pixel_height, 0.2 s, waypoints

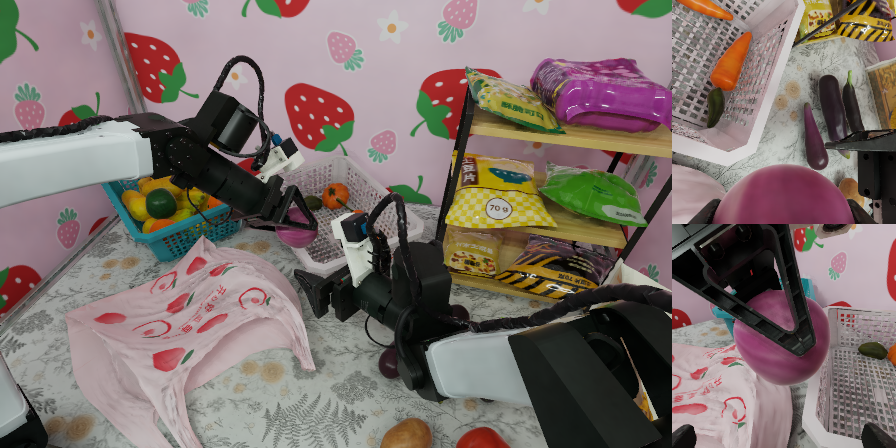R -19 433 444, -68 9 72, 73 2 69, 90. L -62 410 499, 71 69 10, 62 -55 -55, 64. Camera 615, 0 63 78, 100 0 0

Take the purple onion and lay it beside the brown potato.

R313238205520501496501 L298226204500500501489
